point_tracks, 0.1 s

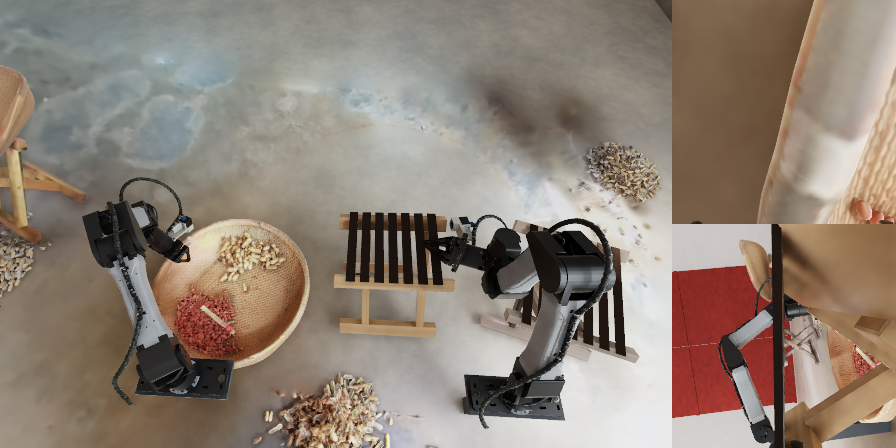R 245 54 949, -93 -26 26, 6 59 80, 5. L -535 105 1224, 15 46 87, 87 36 -34, 74. Camera 1202, 1 -51 -86
0: (474.9, 257.4, 0.918)
1: (428.9, 241.7, 0.939)
2: (427.6, 246.9, 0.959)
10: (159.0, 239.9, 1.119)
11: (189.5, 260.3, 1.208)
12: (169.6, 249.5, 1.240)

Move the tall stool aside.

0: (479.6, 252.0, 0.896)
1: (432.5, 237.1, 0.912)
2: (431.0, 241.1, 0.929)
10: (159.0, 240.0, 1.119)
11: (189.5, 260.4, 1.208)
12: (169.6, 249.6, 1.240)
